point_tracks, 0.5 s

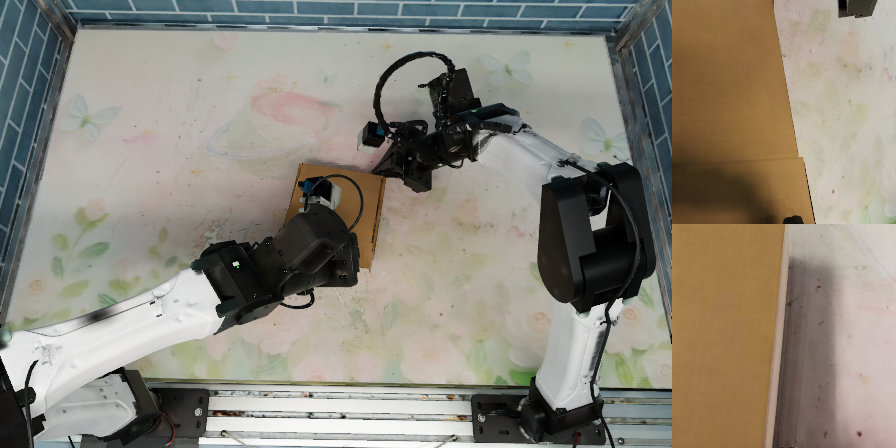R 77 -92 885, -69 22 69, 8 -92 37, 0. L 26 44 739, 55 -9 83, 83 -11 -55, 0. Camera 839, 0 -36 -93
0: (435.4, 150.1, 0.802)
1: (379.2, 176.9, 0.881)
2: (379.8, 166.9, 0.889)
10: (304.7, 266.6, 0.639)
11: (359.1, 253.0, 0.733)
12: (347.6, 254.1, 0.744)

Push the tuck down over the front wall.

0: (435.6, 150.0, 0.802)
1: (379.3, 176.8, 0.881)
2: (379.9, 166.8, 0.889)
10: (311.4, 281.0, 0.676)
11: (363.6, 267.2, 0.769)
12: (352.8, 267.8, 0.781)
